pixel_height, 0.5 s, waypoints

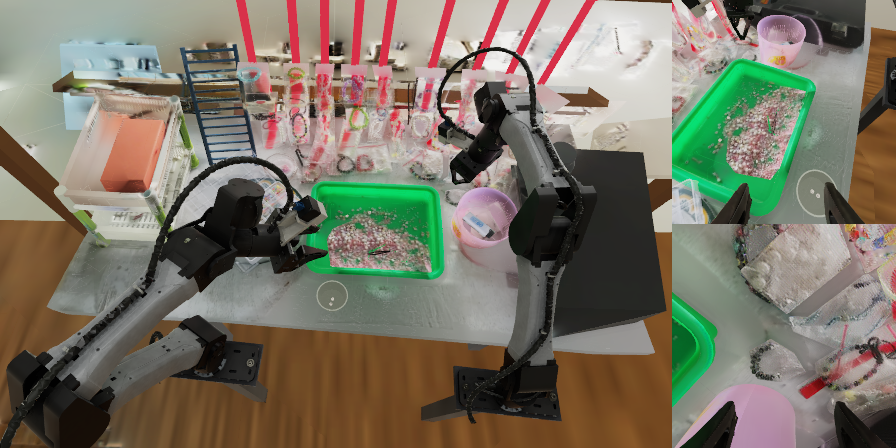R 335 776 579, -5 99 12, 74 -4 67, 68. L -22 662 329, 81 53 25, 31 -2 -95, 51. Camera 871, 2 87 48, 100 -2 0

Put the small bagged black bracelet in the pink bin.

R455194014480486488501 L317242209500500500501
